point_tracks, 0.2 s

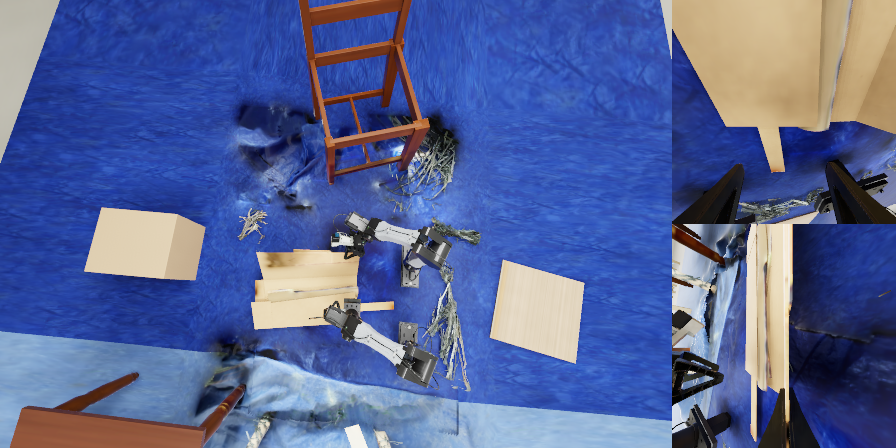R 45 143 1248, -50 69 52, -8 -63 77, 3. L 71 360 1228, 10 -4 99, 2 -100 -5, 75. Camera 1403, 0 -21 -98
0: (361.4, 238.5, 1.185)
1: (346.6, 258.9, 1.239)
2: (346.1, 255.0, 1.256)
10: (351.2, 318.9, 1.109)
11: (353.0, 297.4, 1.226)
12: (352.4, 319.3, 1.230)

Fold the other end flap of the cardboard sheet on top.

0: (364.0, 243.2, 1.193)
1: (350.4, 258.6, 1.273)
2: (350.2, 254.7, 1.285)
10: (350.8, 332.3, 1.078)
11: (350.0, 308.6, 1.197)
12: (349.5, 332.8, 1.199)
